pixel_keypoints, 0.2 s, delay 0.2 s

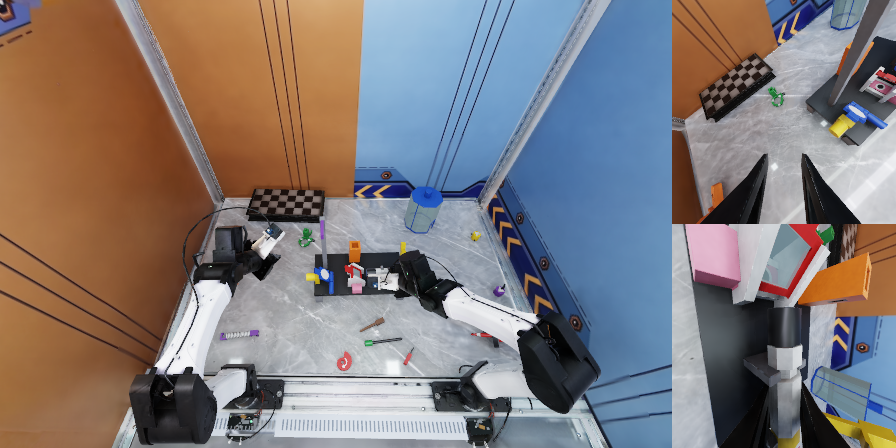R 178 157 898, -28 -7 96, -3 -100 -9, 28. L -187 90 826, 38 -8 92, 75 61 -25, 35. Camera 897, -1 -64 -77

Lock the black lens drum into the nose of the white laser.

R575589505555588505555559503 L410558500443552501432537499
